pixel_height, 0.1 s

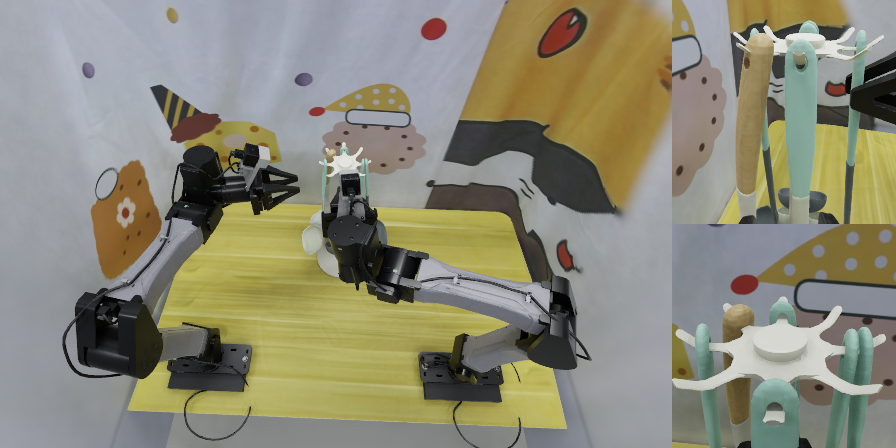R 25 549 426, -7 10 99, 100 -2 8, 20. L -87 575 467, 98 6 18, 18 0 -98, 30. Camera 926, 1 84 54, 100 -1 0

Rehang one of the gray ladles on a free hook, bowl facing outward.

R347196384501496503488 L293184351500500500501
